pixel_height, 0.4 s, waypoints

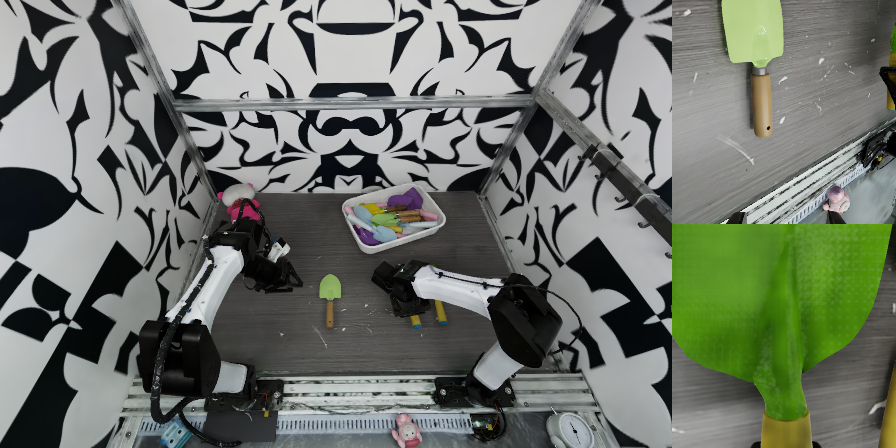R 232 838 341, 31 94 14, 94 -32 8, 21. L -117 712 354, 63 77 0, 77 -63 1, 38. Camera 884, 0 78 63, 100 0 0

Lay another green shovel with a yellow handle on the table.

R409307029509503502479 L294286172500500500499
